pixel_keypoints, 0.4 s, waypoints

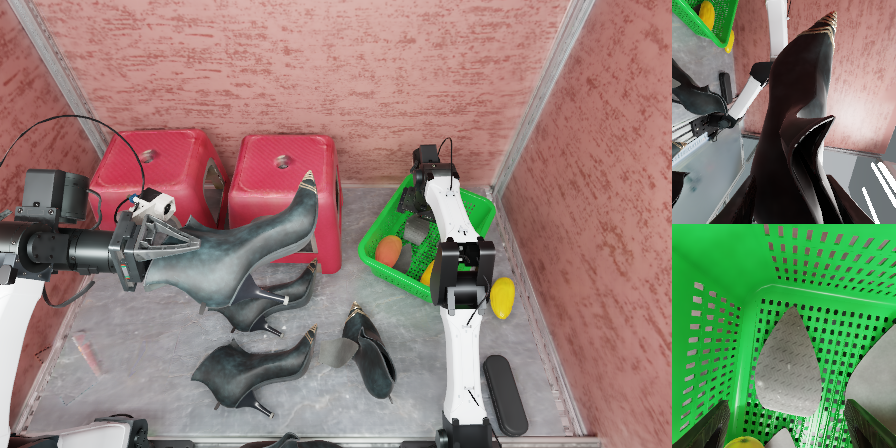R 231 -26 1063, 10 31 95, 93 31 -20, 80. L -201 45 548, 98 7 20, 19 -67 -72, 49. Camera 891, 1 -63 -78

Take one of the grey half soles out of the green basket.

R590461494567473497604492494 L263541500356539530358556472
